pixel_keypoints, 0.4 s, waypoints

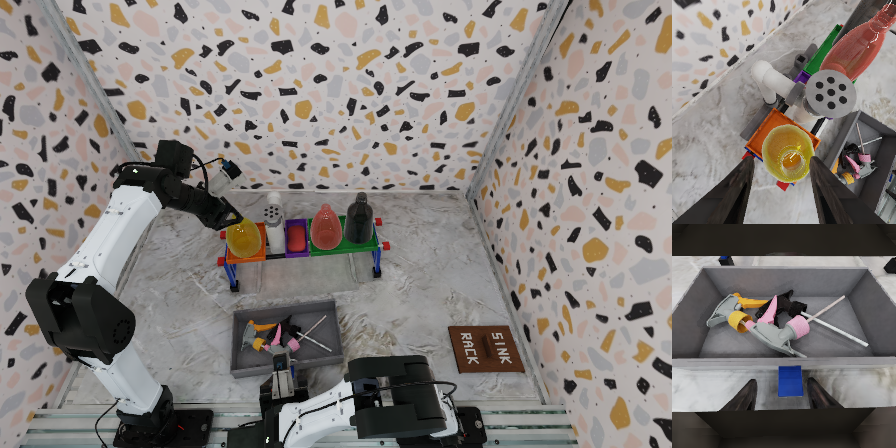R -118 365 783, -13 -22 97, 99 -11 11, 55. L -254 -28 812, 47 20 86, 67 56 -49, 54. Camera 873, 1 -64 -77

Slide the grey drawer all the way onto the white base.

R451786509436731509470723508 L337459426393494431377465439
